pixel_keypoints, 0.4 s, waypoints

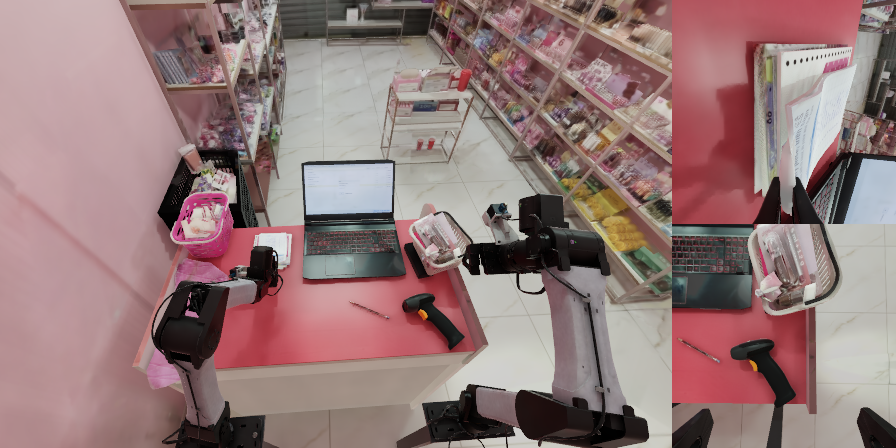R 352 86 680, -5 20 98, 100 -5 6, 95. L -228 142 1009, -4 -13 99, -4 -99 -14, 9. Camera 901, -1 -65 -76

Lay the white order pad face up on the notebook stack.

R682547500 L428576500435551499436572501
